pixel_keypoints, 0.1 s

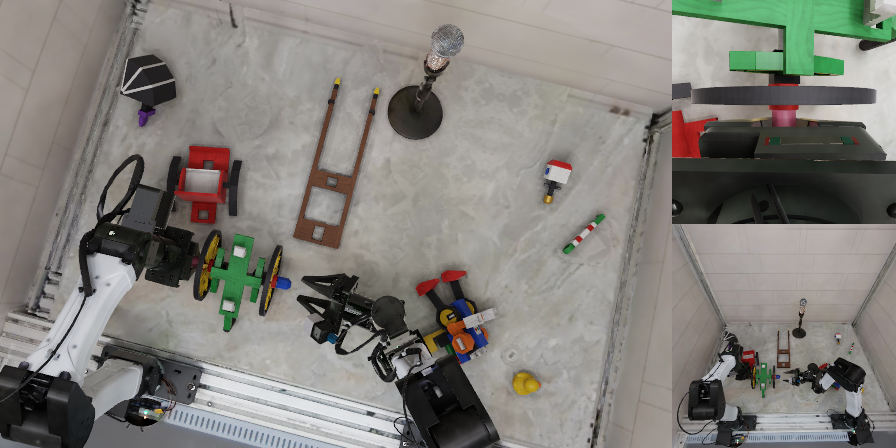R -57 126 1056, -92 -33 23, -20 87 45, 42. L -272 71 1055, 26 18 95, -24 96 -12, 20. Camera 1139, 0 -13 -99

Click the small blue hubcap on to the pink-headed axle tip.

R528633501473581503468617500 L323545506358568506361548504
